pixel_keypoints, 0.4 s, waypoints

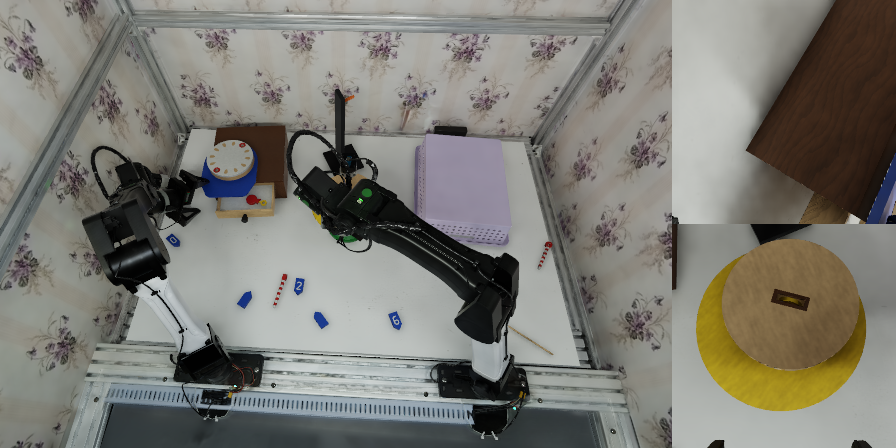R 26 -32 840, 5 -13 99, 100 3 -4, 56. L -381 -78 1072, 48 -18 86, 40 -83 -40, 90. Camera 950, -1 -50 -86

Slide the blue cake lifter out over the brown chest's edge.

R510487500494478500531479500 L321464475363434486353483477
